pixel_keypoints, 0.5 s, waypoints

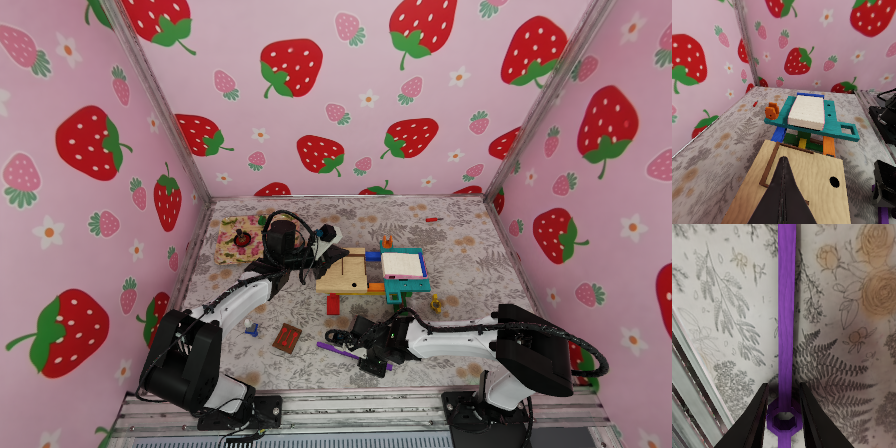R 82 375 825, -24 55 80, 29 -75 59, 34. L 22 78 790, 92 -7 38, 29 78 -56, 0. Camera 893, 0 -63 -78

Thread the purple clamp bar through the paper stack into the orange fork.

R545688499527713503530688497 L465551501509548500507539500
